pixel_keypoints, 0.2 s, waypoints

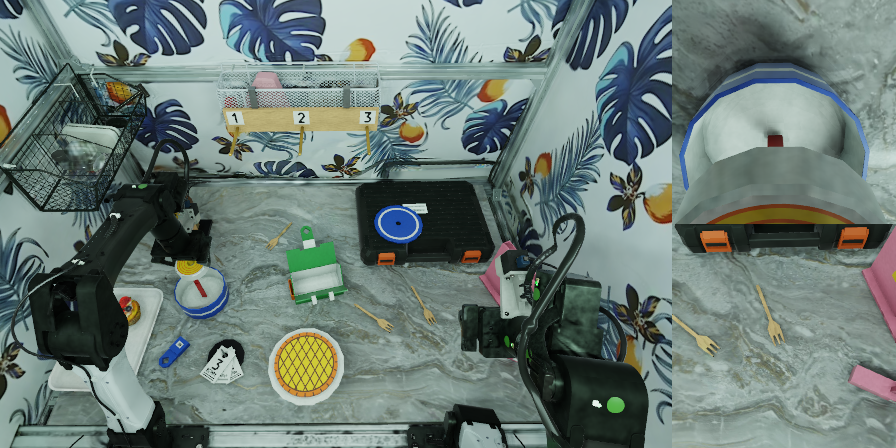R 252 149 609, -1 -3 100, 100 0 1, 94. L -343 89 897, 4 56 83, 100 0 -4, 77. Camera 898, 0 -63 -78

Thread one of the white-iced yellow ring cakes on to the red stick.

R695677500621639500691639500 L339523509375570502337569500
